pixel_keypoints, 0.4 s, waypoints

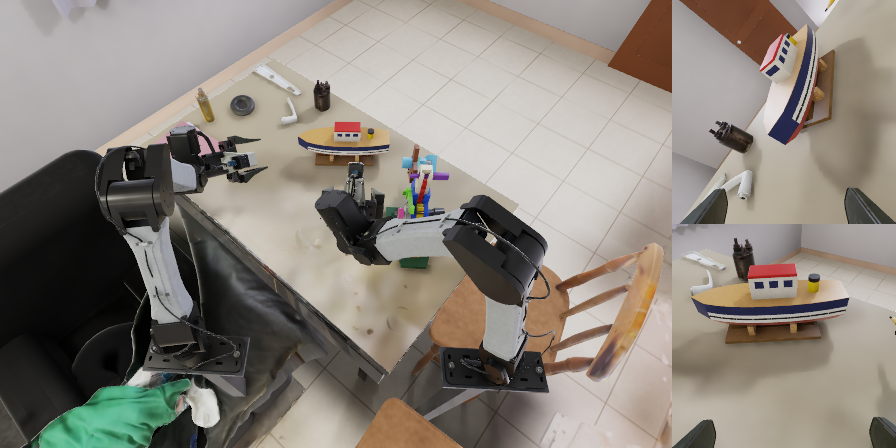R 39 -76 918, 5 -60 80, 100 6 -2, 91. L -195 -178 1003, 87 -29 40, 19 95 26, 69. Camera 857, -1 -53 -85

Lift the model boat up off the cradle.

R511425603488383584534384584 L378412500428424501420369499
